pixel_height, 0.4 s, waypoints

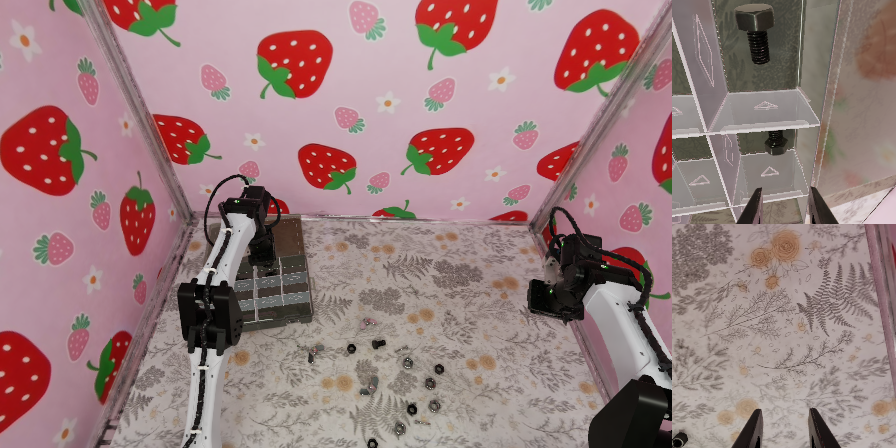R 460 729 398, 9 95 31, 96 0 -28, 32. L -190 804 584, 7 98 17, -16 -16 97, 31. Camera 890, 0 75 67, 100 0 0

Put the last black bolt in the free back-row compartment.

R539307161500500500499 L269248162518522503499
